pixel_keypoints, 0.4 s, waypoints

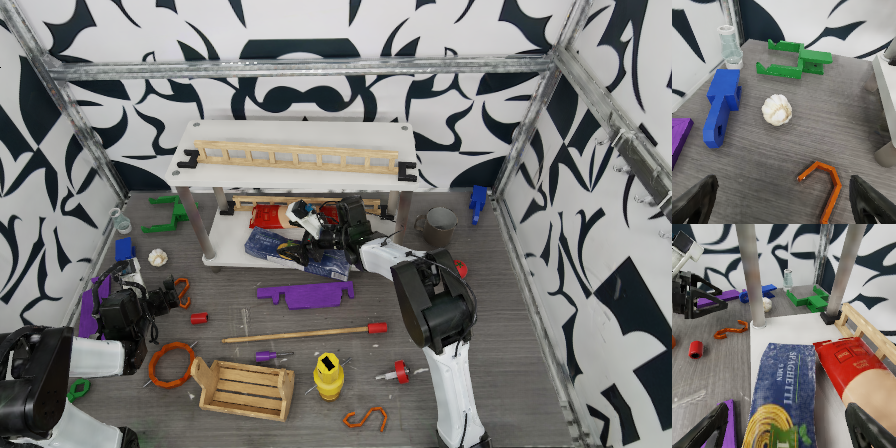R -114 31 949, -93 0 37, 24 -76 60, 85. L -438 143 938, -20 -43 88, 97 -23 11, 93. Camera 889, -1 -63 -77

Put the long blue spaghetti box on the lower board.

R499541438441568435458509445 L303639500339581500291599500
